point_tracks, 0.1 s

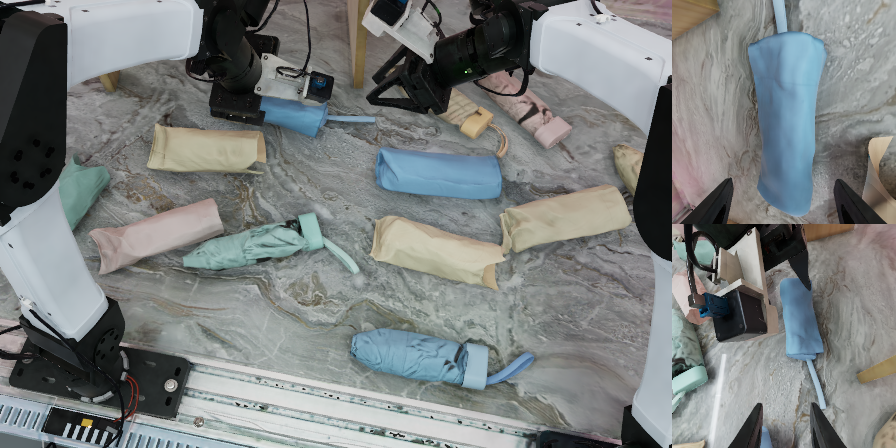R 56 -174 752, -79 16 60, 26 -80 55, 32. L -108 -181 816, 12 9 99, -20 98 -6, 68. Camera 706, 1 -47 -88
0: (465.4, 57.3, 0.680)
1: (375.0, 101.9, 0.738)
2: (383.8, 74.7, 0.766)
10: (233.2, 62.8, 0.697)
11: (251.8, 124.2, 0.813)
12: (264.6, 63.1, 0.819)

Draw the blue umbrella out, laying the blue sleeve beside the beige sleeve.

0: (465.4, 57.5, 0.680)
1: (375.0, 101.7, 0.738)
2: (383.8, 74.8, 0.766)
10: (241.3, 72.6, 0.734)
11: (258.2, 129.8, 0.850)
12: (270.2, 71.4, 0.855)
